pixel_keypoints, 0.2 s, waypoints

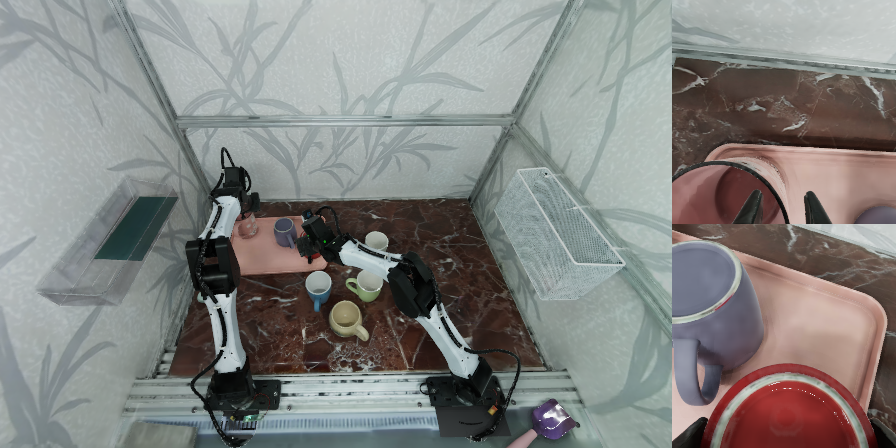R -91 54 1013, -34 -10 93, 89 -36 29, 85. L -326 -71 1042, -7 3 100, 99 -11 8, 23. Camera 889, 0 -64 -77

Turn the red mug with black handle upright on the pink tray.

R484526493466523500482514489 L407470505422476505408478504
